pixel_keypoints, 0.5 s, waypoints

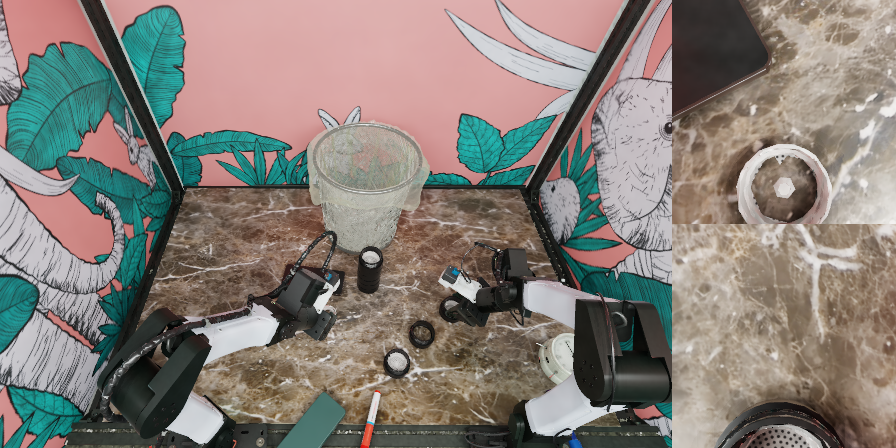R 295 202 940, -49 28 83, 52 -67 53, 51. L -36 220 914, 34 19 92, 80 46 -38, 63. Camera 890, 0 -64 -77

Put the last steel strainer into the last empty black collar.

R657613500615629512619615489 L471635536502644534478619530
